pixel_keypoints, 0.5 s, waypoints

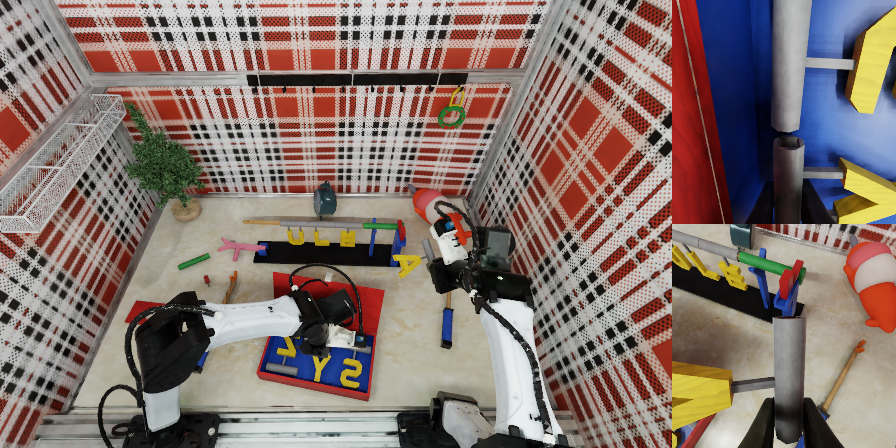R 232 97 768, -25 -4 97, 94 -26 23, 19. L -34 302 856, 11 50 86, -17 86 -48, 18. Camera 882, 0 -65 -76

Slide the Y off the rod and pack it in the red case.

R631577500593564501605559499 L480659503485683505487665501
